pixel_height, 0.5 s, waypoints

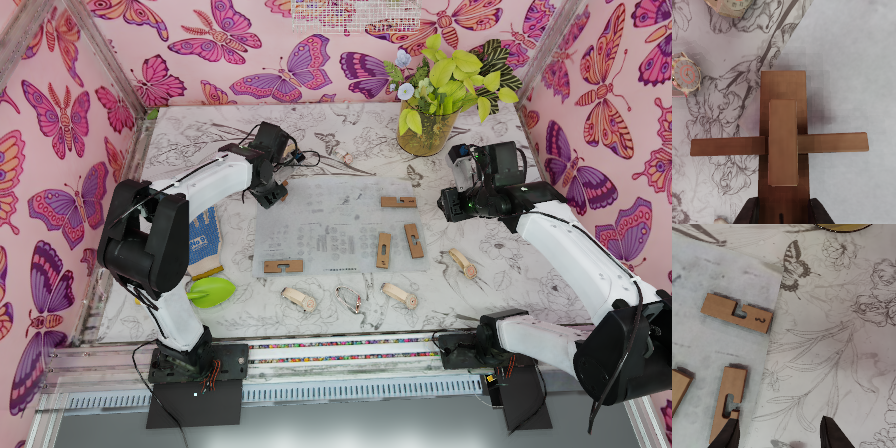R 259 684 438, -17 83 53, 96 0 30, 45. L -168 752 510, -11 91 41, 65 37 -66, 27. Camera 825, 1 88 48, 100 -1 0

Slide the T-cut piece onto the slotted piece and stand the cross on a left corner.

R451201141500500500501 L270191070496496530488
